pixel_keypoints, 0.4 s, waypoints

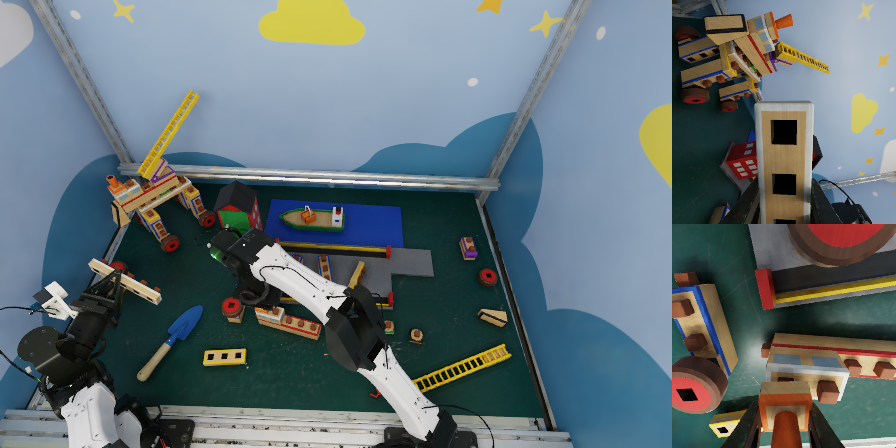R -177 196 871, -7 61 79, 98 18 -6, 30. L -463 116 763, 16 -79 59, 28 -54 -80, 31. Camera 901, 3 -62 -78

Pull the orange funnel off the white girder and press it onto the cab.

R424587506427624501435626502 L250664500281579516283585484
